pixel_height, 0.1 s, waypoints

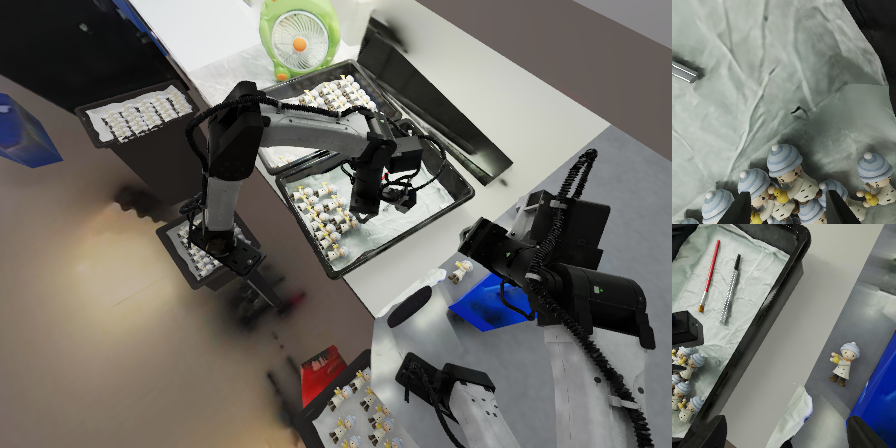R 272 495 206, 2 81 59, 86 29 -43, 70. L 72 639 350, 0 99 -14, -16 -14 -98, 43. Camera 721, 0 90 45, 100 0 0

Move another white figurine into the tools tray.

R481244226500500499501 L363214074502499503501
